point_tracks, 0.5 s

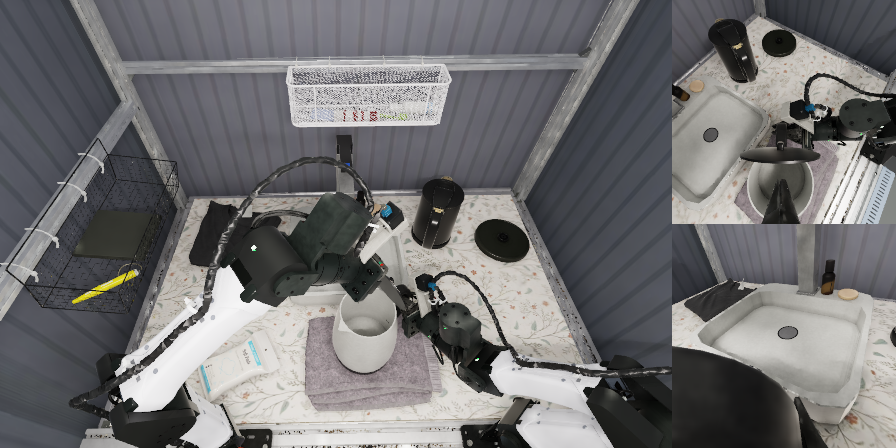R 151 169 842, -52 -45 73, 85 -34 40, 15. L 71 70 610, 60 10 79, 58 62 -53, 0. Camera 888, -1 -64 -77
0: (436.9, 328.8, 0.755)
1: (394.2, 298.5, 0.835)
2: (405.6, 292.3, 0.849)
10: (335.0, 263.8, 0.515)
11: (381.3, 268.9, 0.604)
12: (373.8, 261.0, 0.615)

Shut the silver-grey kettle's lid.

0: (436.1, 331.3, 0.760)
1: (395.6, 301.5, 0.845)
2: (402.0, 297.8, 0.853)
10: (337.8, 262.5, 0.518)
11: (383.3, 268.0, 0.607)
12: (375.8, 260.1, 0.618)
